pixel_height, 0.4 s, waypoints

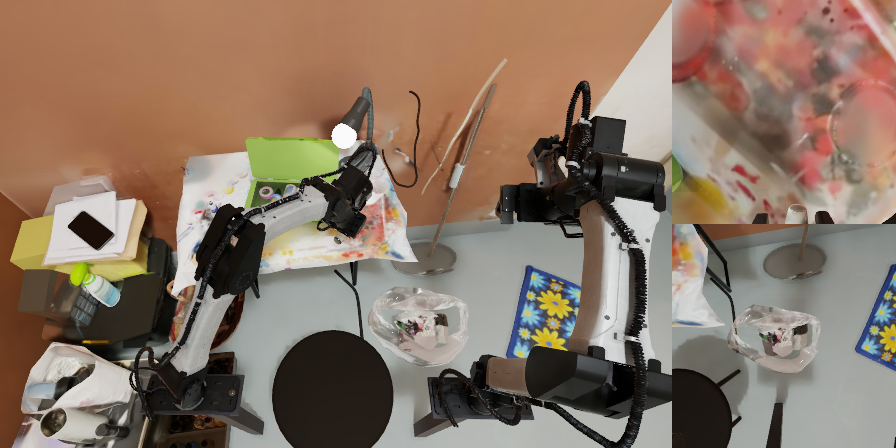R 351 543 405, 2 88 47, 100 1 -5, 94. L 29 805 553, 24 92 31, 81 -1 -59, 21. Camera 855, -1 82 57, 100 2 0

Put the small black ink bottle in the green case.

R525211312 L332208103518486493489
